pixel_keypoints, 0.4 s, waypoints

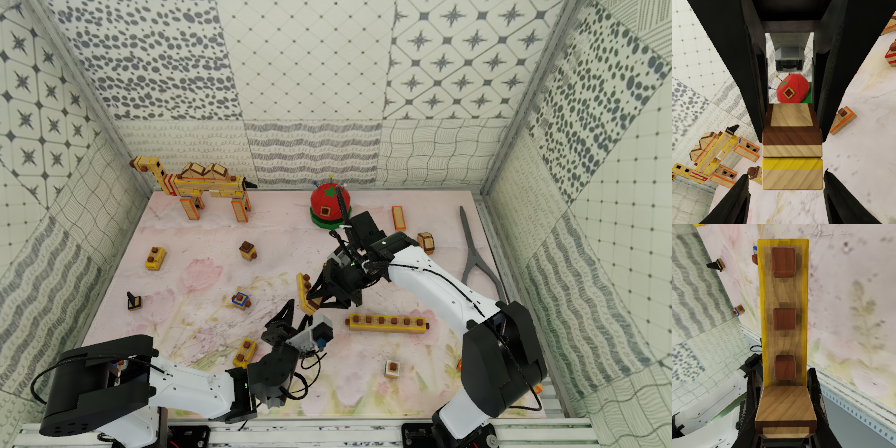R -44 164 757, -76 52 39, 65 62 43, 31. L -81 191 769, 21 -70 68, 65 62 44, 52. Camera 869, 0 -63 -77

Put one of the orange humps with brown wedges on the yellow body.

R523573499477608508483615491 L452696513478631510458608514
